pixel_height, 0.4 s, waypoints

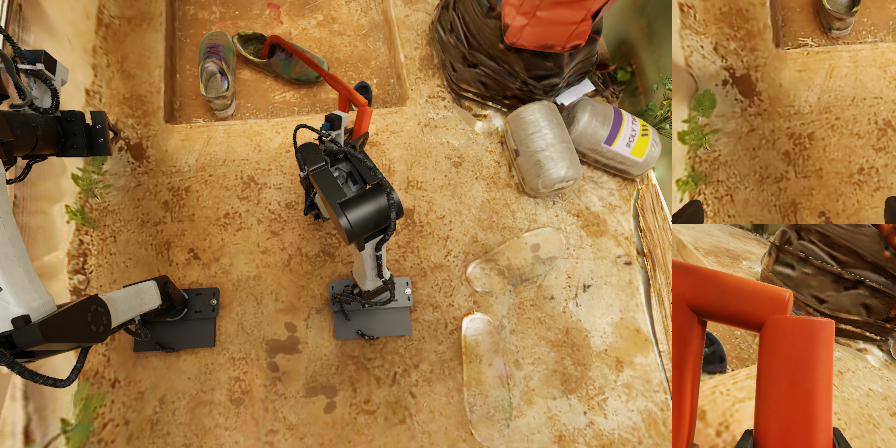R 80 754 420, 61 12 79, 76 -37 -53, 36. L -408 541 292, -2 88 48, 100 0 4, 94. Camera 853, 3 97 25, 100 -3 0

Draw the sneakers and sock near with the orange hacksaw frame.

R370144096500509498464 L086135312
